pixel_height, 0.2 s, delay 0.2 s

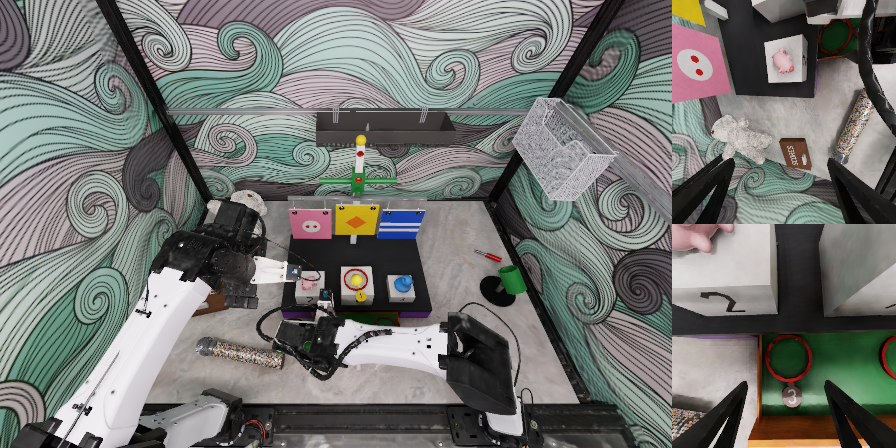R -28 731 253, -1 85 52, 100 2 -2, 83. L -177 547 314, 6 92 40, -5 40 -92, 96. Camera 792, 0 76 65, 100 0 0

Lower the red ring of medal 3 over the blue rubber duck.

R327331059500500498499 L257274249503499500501
